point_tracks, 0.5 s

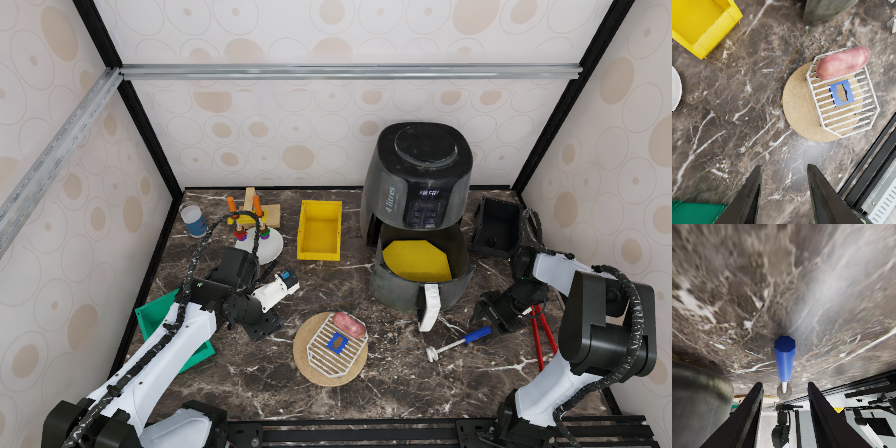R 350 255 878, -38 70 61, 39 71 -58, 46. L -137 208 799, 36 37 86, 62 59 -52, 47. Camera 884, 1 -63 -78
0: (514.4, 301.0, 0.806)
1: (472.5, 317.5, 0.897)
2: (489.4, 341.7, 0.859)
10: (241.8, 309.1, 0.697)
11: (281.9, 329.5, 0.782)
12: (265.7, 307.6, 0.817)

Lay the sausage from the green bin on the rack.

0: (514.4, 301.0, 0.805)
1: (472.7, 317.6, 0.897)
2: (489.2, 341.3, 0.859)
10: (209.7, 320.0, 0.683)
11: (246.0, 319.5, 0.797)
12: (216.3, 314.9, 0.802)
